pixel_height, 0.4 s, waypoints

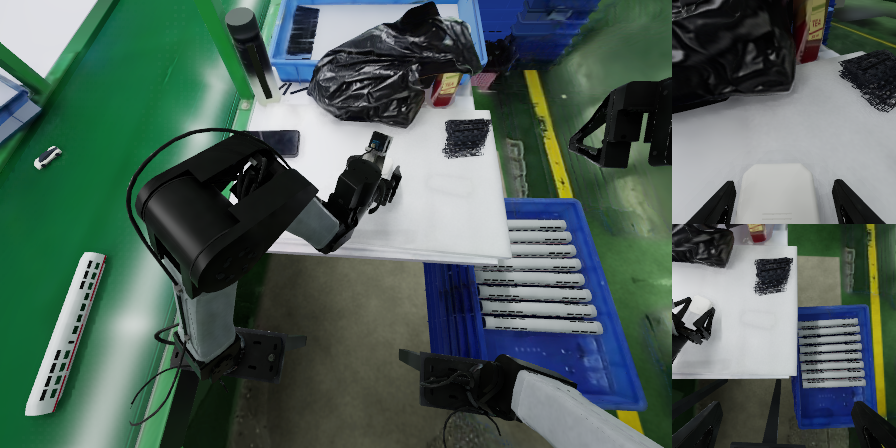R 293 247 184, 4 88 48, 100 0 -8, 95. L 73 524 355, 44 36 82, 88 0 -47, 70. Camera 549, -5 93 37, 100 6 0

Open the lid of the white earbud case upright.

L380165024500499500494
